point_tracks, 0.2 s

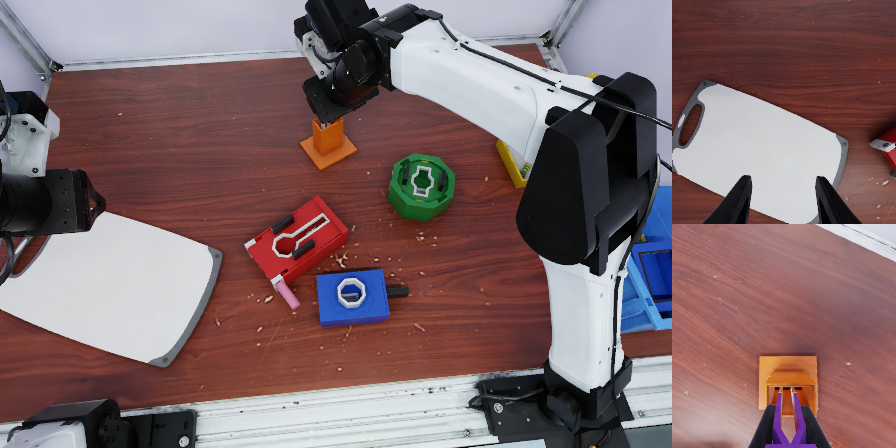R -16 -201 649, -29 -3 96, 83 -50 24, 15. L -321 -23 479, -4 -3 100, 100 -8 4, 47. Camera 617, 0 -44 -90
0: (349.8, 80.8, 0.534)
1: (317.6, 108.7, 0.645)
2: (335.1, 99.9, 0.653)
10: (-3.4, 202.8, 0.359)
11: (105.1, 203.3, 0.480)
12: (49.8, 207.6, 0.478)

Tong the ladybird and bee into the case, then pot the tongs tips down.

0: (350.8, 81.9, 0.541)
1: (323.0, 108.4, 0.653)
2: (332.9, 103.5, 0.658)
10: (-3.4, 202.9, 0.359)
11: (105.3, 203.4, 0.480)
12: (49.7, 207.7, 0.478)
